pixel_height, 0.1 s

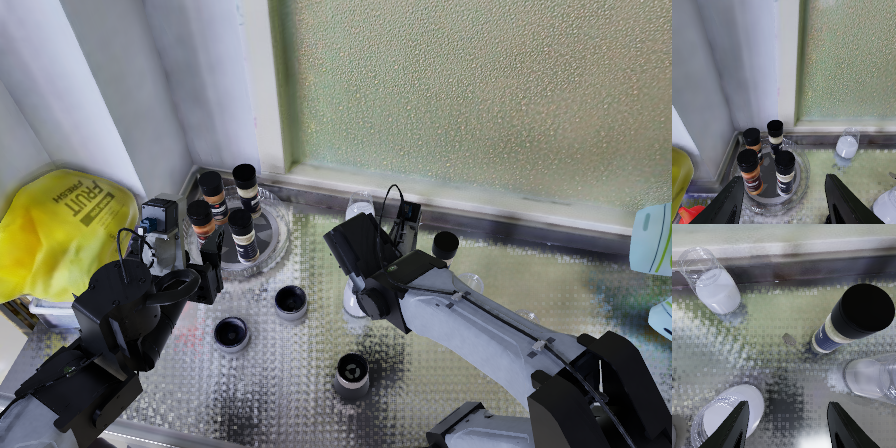R 97 693 423, 24 74 63, 95 -3 -32, 57. L -182 550 399, 19 16 97, 98 1 -19, 59. Camera 805, 0 80 60, 100 0 0

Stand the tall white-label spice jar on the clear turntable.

R398251146516529501501 L197231256500500500501
